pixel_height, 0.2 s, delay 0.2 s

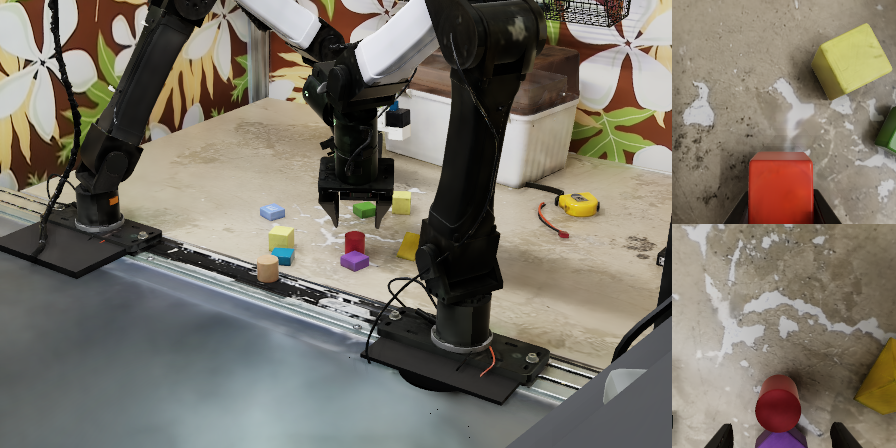R 31 534 1243, 2 94 34, 100 0 -6, 56. L 58 562 1488, 40 88 -25, -54 1 -84, 29. Camera 592, 0 40 92, 100 0 0

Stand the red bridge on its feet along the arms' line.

R357220058500500500499 L371175036498503499489
